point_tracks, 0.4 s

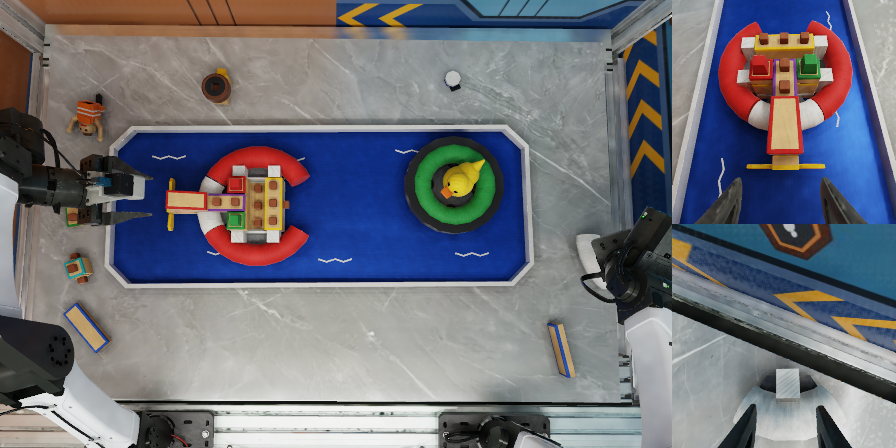R 496 55 779, 50 -11 86, 35 93 -8, 41. L -317 -46 742, 70 6 71, 0 100 -7, 58. Camera 860, 1 -10 -100
0: (626.3, 270.1, 0.676)
1: (615.6, 239.6, 0.782)
2: (629.7, 272.6, 0.777)
10: (60.7, 187.9, 0.657)
11: (142.5, 219.7, 0.740)
12: (144.2, 172.7, 0.745)

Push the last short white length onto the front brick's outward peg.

0: (624.0, 272.9, 0.675)
1: (611.7, 243.1, 0.782)
2: (626.9, 275.4, 0.776)
10: (62.6, 189.0, 0.660)
11: (143.7, 221.4, 0.742)
12: (145.9, 175.0, 0.749)
